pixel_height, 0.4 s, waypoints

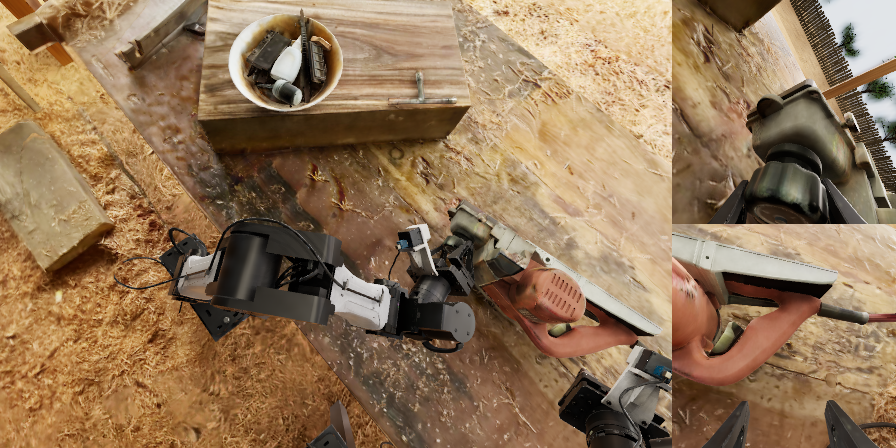R 418 591 -71, 51 74 44, 81 -24 -54, 55. L 242 667 162, 58 26 77, 57 -81 -15, 53. Camera 748, 2 95 30, 100 -2 0

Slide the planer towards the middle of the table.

R595385153501447459501 L458248086496502498489
